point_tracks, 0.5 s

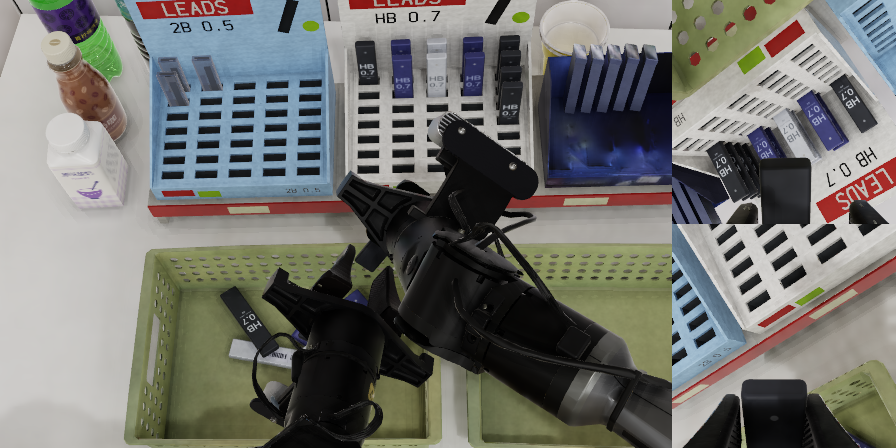R 63 -10 748, -5 -24 97, 82 54 18, 19. L 22 41 754, 18 -59 79, -84 -51 -19, 30. Camera 879, -10 -45 -89
0: (434.1, 251.4, 0.632)
1: (392.4, 199.4, 0.745)
2: (430.6, 224.8, 0.752)
10: (337.3, 375.8, 0.659)
11: (337.8, 257.5, 0.749)
12: (387.3, 287.2, 0.758)

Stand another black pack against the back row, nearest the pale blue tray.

0: (434.1, 251.6, 0.632)
1: (396.0, 202.0, 0.745)
2: (427.0, 222.5, 0.751)
10: (270.4, 384.3, 0.640)
11: (264.4, 293.6, 0.748)
12: (321.8, 310.1, 0.749)
